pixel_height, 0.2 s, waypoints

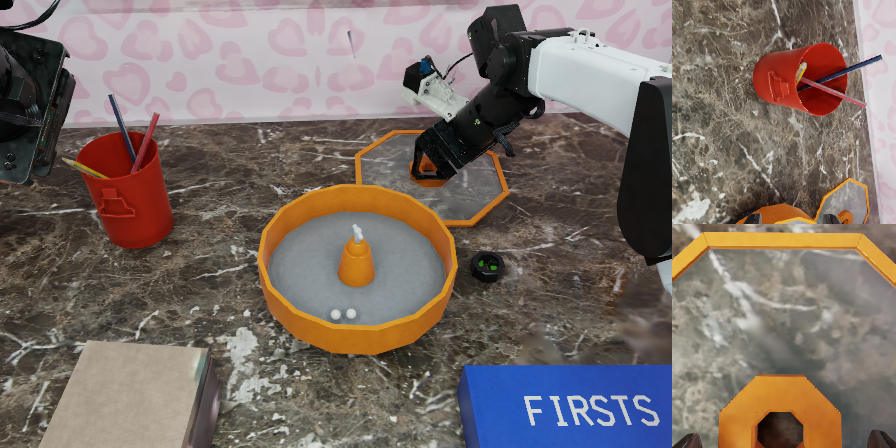R 145 510 655, -38 85 36, 70 1 71, 77. L -237 279 384, -13 78 61, 19 -58 79, 27. Camera 543, 0 70 71, 100 0 0

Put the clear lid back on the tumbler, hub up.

R436160031501500500501 L043138264500500500501
